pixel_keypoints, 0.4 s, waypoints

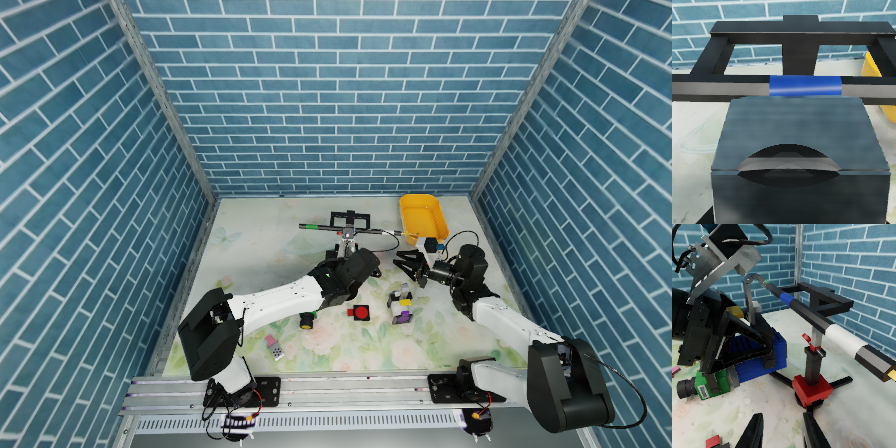R 180 99 785, -90 -27 35, 43 -70 58, 27. L 30 85 817, 4 -37 93, 100 4 -3, 67. Camera 877, 1 -64 -77

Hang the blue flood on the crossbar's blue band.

R606572500560563497565540503 L513567522521539520506538520
